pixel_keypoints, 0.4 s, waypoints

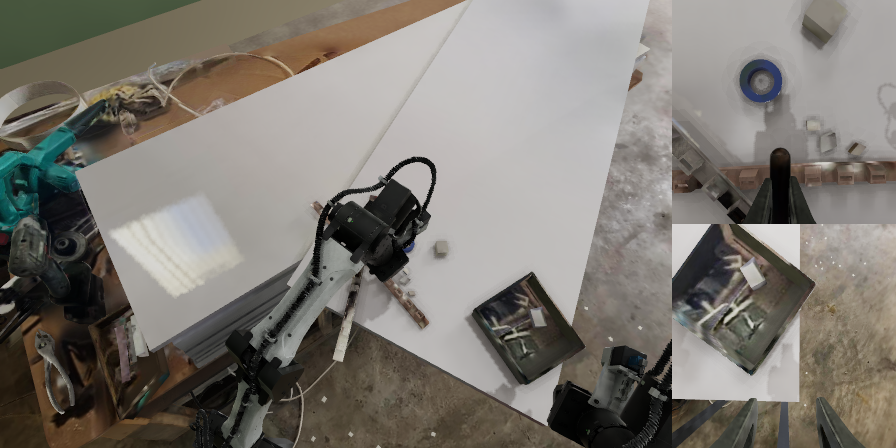R 370 273 587, 24 2 97, 88 41 -23, 42. L 102 72 765, 30 28 91, 59 69 -41, 12. Camera 970, 0 -50 -86

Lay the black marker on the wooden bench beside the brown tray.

R771823500714745501759777499 L532531460551556470543541466
